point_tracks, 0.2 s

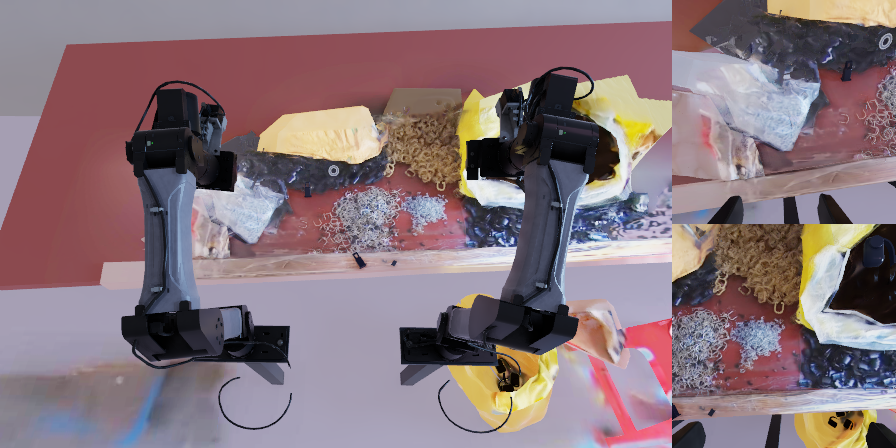R 296 -113 768, 2 -3 100, 100 0 -2, 92. L -221 -93 797, 7 2 100, 100 7 -7, 45. Camera 939, 0 -46 -89
0: (522.2, 154.8, 0.648)
1: (464.2, 163.6, 0.769)
2: (524.6, 163.5, 0.767)
10: (196.4, 165.9, 0.677)
11: (238.2, 176.9, 0.795)
12: (205.4, 174.8, 0.799)

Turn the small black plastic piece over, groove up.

10: (211.4, 176.5, 0.679)
11: (249.5, 179.2, 0.796)
12: (221.6, 177.0, 0.801)
